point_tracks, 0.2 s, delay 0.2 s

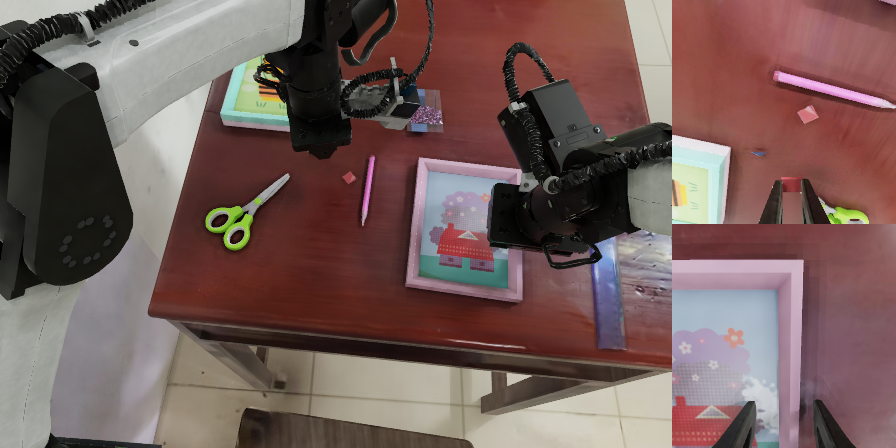R 224 9 590, 7 18 98, 99 13 -9, 41. L -17 -99 603, 6 39 92, 12 91 -40, 13. Camera 564, -3 -43 -90
0: (552.1, 210.7, 0.473)
1: (490.7, 227.9, 0.593)
2: (540.9, 234.1, 0.588)
10: (313.7, 84.0, 0.493)
11: (324.5, 157.8, 0.597)
12: (321.5, 135.7, 0.610)

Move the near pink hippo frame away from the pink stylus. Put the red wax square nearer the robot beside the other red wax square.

0: (587.0, 197.2, 0.409)
1: (505.3, 213.7, 0.531)
2: (573.8, 222.0, 0.524)
10: (321.6, 106.7, 0.535)
11: (326.4, 173.2, 0.637)
12: (325.4, 156.8, 0.649)
